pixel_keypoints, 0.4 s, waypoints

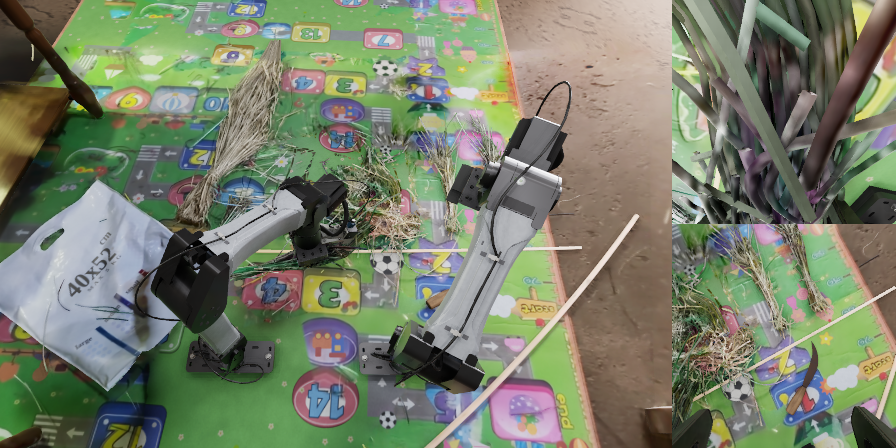R 281 -45 675, 23 -1 97, 89 41 -21, 92. L -65 75 866, -3 50 87, 32 83 -46, 51. Camera 915, 0 -47 -88

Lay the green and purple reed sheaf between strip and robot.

R663457500620446501681483499 L492532498492572511492555489
